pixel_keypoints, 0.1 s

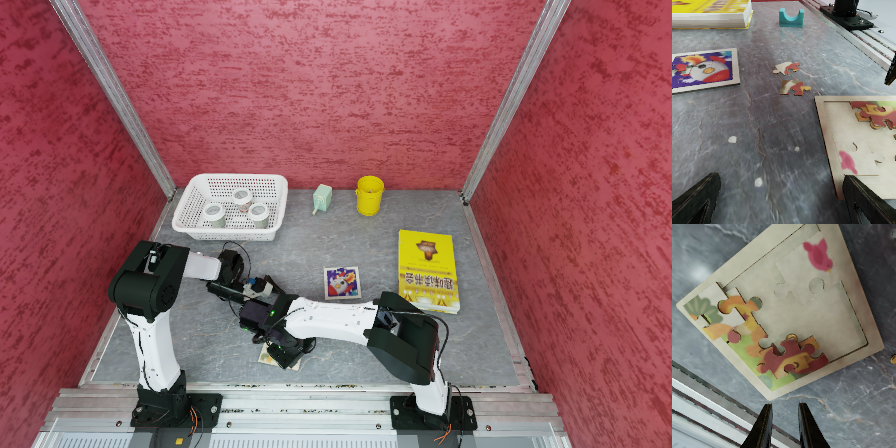R -105 334 788, -1 63 78, 69 -56 46, 18. L -176 243 898, 89 41 19, -21 75 -62, 93. Camera 866, 1 -63 -78

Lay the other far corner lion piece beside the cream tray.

R456666514456696516466686507 L401603505432657508446598511
